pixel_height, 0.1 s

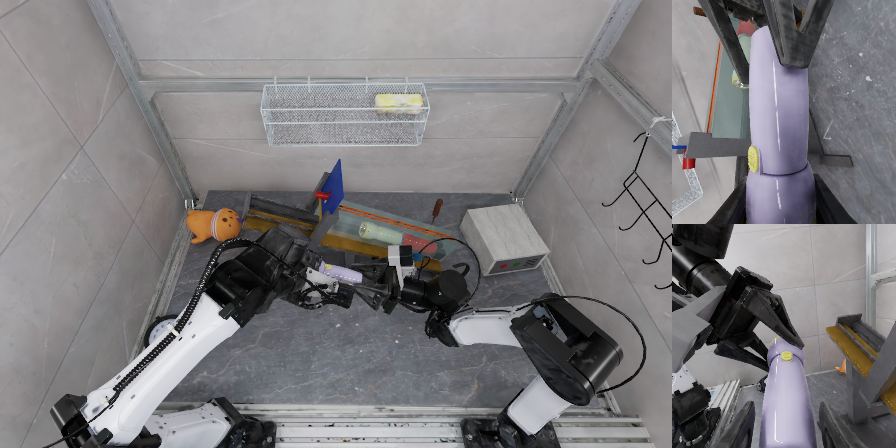R 38 625 371, -96 -23 14, 11 14 98, 48. L -48 610 379, 34 73 60, -27 68 -68, 44. Camera 896, 0 77 63, 100 0 0

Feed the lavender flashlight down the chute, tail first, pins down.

R355277269500500500502 L313270286500500500456
